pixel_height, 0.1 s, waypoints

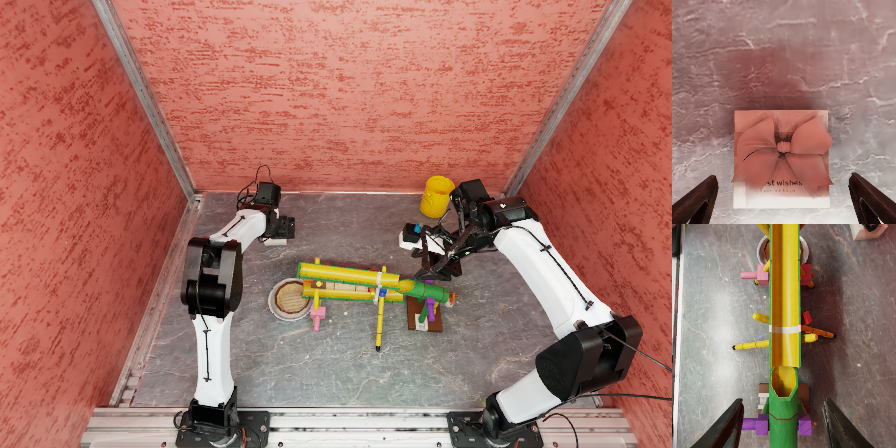R 193 646 406, -58 81 6, 8 -1 100, 53. L -187 830 645, -2 88 47, 100 0 4, 94. Camera 883, 1 77 63, 100 -1 0

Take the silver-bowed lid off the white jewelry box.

R418265236500500500501 L274231044503500500501
